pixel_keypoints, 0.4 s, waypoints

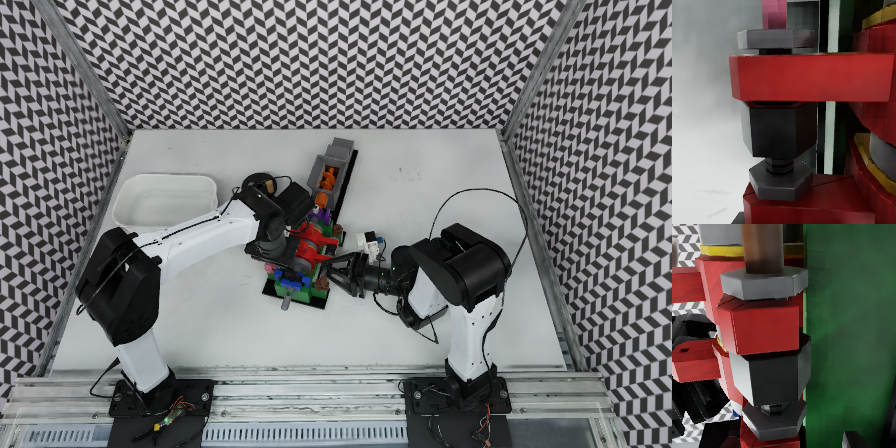R -16 103 889, -96 -16 25, 11 56 82, 44. L -137 74 895, -6 35 93, 96 28 -5, 31. Camera 880, 1 -52 -85

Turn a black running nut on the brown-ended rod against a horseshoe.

R550587495496560489499580497 L428517488449548486431542491
